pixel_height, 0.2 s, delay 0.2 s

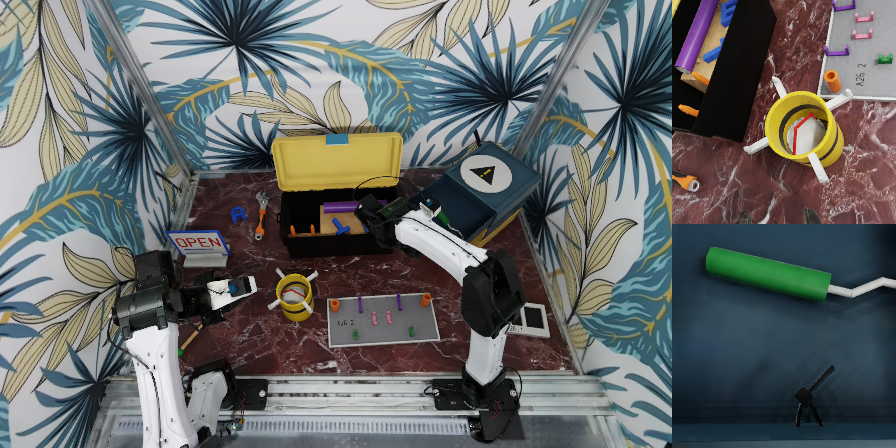R 202 808 502, 56 72 42, 63 -4 -78, 60. L -216 711 309, 61 65 46, 26 38 -89, 24. Camera 974, -2 83 56, 100 2 0

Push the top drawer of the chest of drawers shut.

R441216188507497497501 L243291264500500500501
